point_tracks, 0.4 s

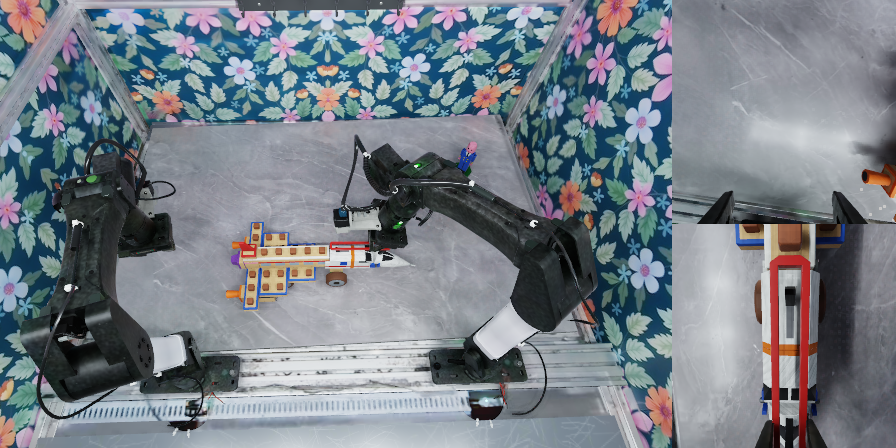R 81 41 817, -29 52 80, -2 -84 54, 18. L -372 51 788, -4 39 92, 98 -16 12, 54. Camera 877, 1 -51 -86
0: (397.1, 212.8, 0.721)
1: (374.3, 250.9, 0.807)
2: (372.9, 235.6, 0.827)
10: (131.6, 225.8, 0.677)
11: (176.0, 245.2, 0.792)
12: (139.2, 251.3, 0.783)

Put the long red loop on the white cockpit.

0: (394.3, 214.0, 0.734)
1: (373.3, 249.6, 0.822)
2: (372.6, 241.8, 0.834)
10: (131.6, 225.9, 0.677)
11: (175.8, 245.2, 0.792)
12: (139.5, 251.2, 0.783)
